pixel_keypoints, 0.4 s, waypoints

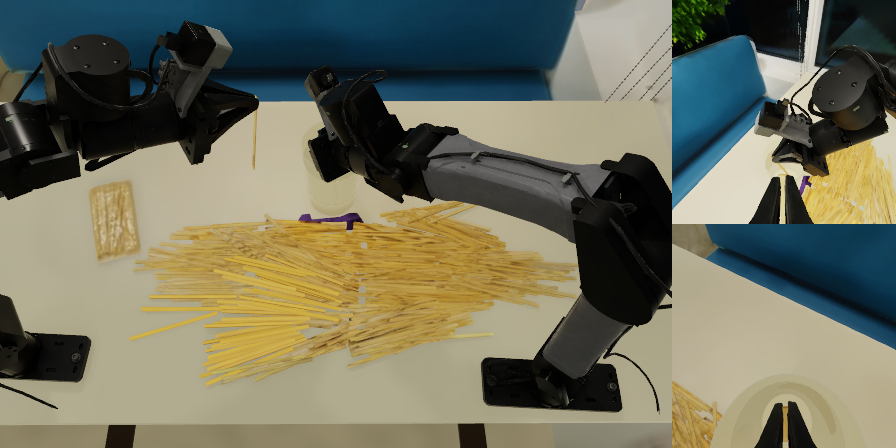R -16 -132 844, -40 -29 87, 85 -47 24, 5. L -108 -146 663, 82 -28 50, 50 77 -40, 5. Camera 850, 0 -46 -89

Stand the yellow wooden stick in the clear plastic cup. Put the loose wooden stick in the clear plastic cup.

R524391500479380498501364502 L314347500415329501408312498
